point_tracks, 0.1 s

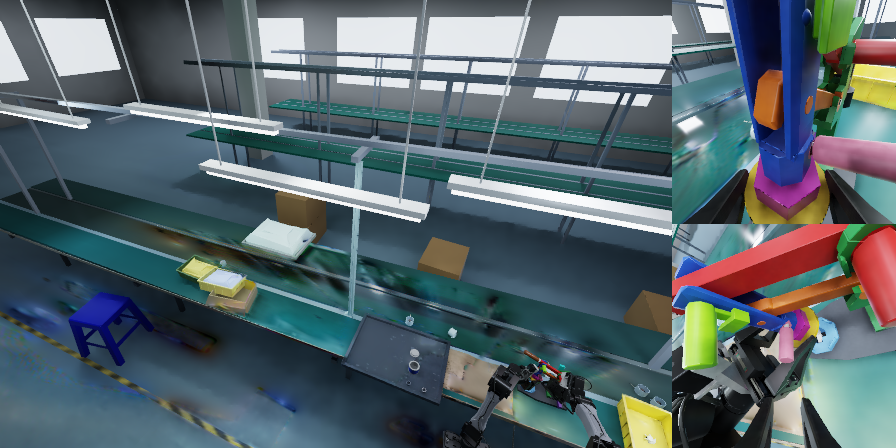R 1072 826 1607, -8 16 98, 64 76 -7, 23. L 1085 835 1718, 97 1 23, 19 56 -80, 61. Camera 1754, 0 -84 -54
0: (564.3, 394.2, 1.489)
1: (542.7, 382.0, 1.608)
2: (548.4, 388.7, 1.606)
10: (515.9, 378.9, 1.690)
11: (539.5, 383.8, 1.686)
12: (529.2, 369.7, 1.751)

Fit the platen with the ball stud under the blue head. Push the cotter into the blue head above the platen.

0: (564.3, 394.3, 1.489)
1: (542.7, 382.0, 1.608)
2: (548.5, 388.8, 1.605)
10: (515.9, 378.9, 1.690)
11: (540.6, 385.3, 1.679)
12: (528.2, 368.2, 1.758)
